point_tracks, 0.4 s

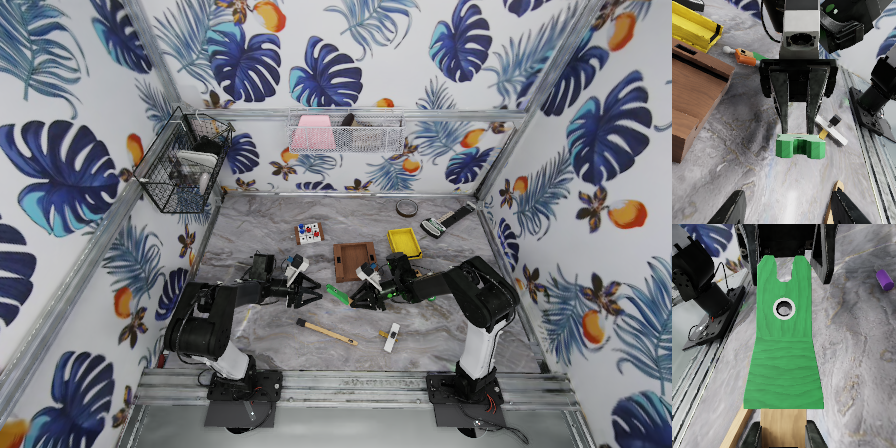R 57 244 884, -94 34 5, -9 -38 92, 24. L -59 206 864, 97 12 20, 14 38 -91, 50. Camera 907, 0 -63 -78
0: (390.1, 288.9, 0.879)
1: (355.1, 306.1, 0.864)
2: (353.0, 297.2, 0.905)
10: (277.3, 287.9, 0.841)
11: (317.7, 298.0, 0.832)
12: (316.0, 284.3, 0.896)

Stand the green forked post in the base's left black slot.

0: (390.1, 289.0, 0.879)
1: (354.8, 304.9, 0.870)
2: (353.3, 298.5, 0.899)
10: (279.2, 287.7, 0.842)
11: (319.2, 298.4, 0.827)
12: (318.5, 284.7, 0.891)
